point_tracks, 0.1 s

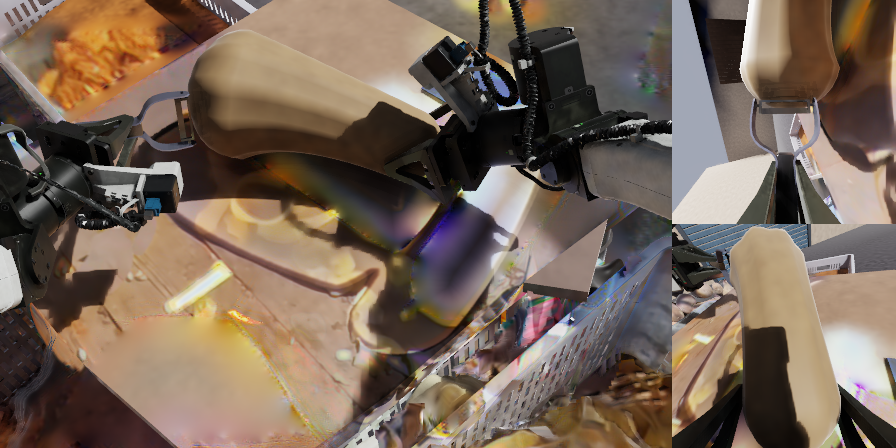R 85 -87 872, -79 1 61, 48 -61 63, 86. L -228 -100 843, 42 -60 69, 0 76 66, 17. Camera 702, -15 -58 -80
0: (512.5, 137.4, 0.799)
1: (391.9, 172.8, 0.839)
2: (431.5, 120.7, 0.906)
10: (50.9, 194.9, 0.761)
11: (128.1, 145.5, 0.855)
12: (121.8, 116.7, 0.831)

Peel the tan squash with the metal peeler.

0: (513.0, 137.0, 0.799)
1: (401.3, 162.3, 0.854)
2: (426.4, 128.4, 0.894)
10: (63.6, 192.1, 0.757)
11: (143.0, 135.8, 0.842)
12: (139.6, 120.4, 0.829)
